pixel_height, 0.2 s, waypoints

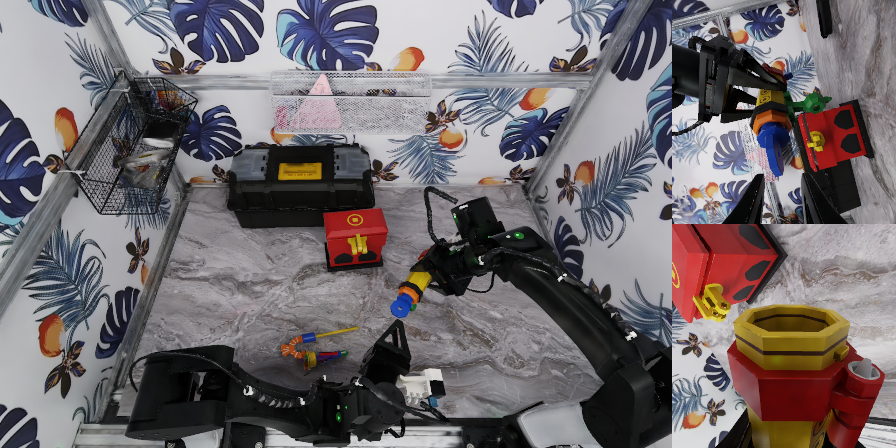R 181 691 414, -50 83 26, 66 55 -51, 41. L 111 690 291, 36 9 93, -25 97 0, 29. Camera 900, 0 78 63, 100 0 0

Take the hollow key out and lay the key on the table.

R421275212501498503459 L398319222502495493501
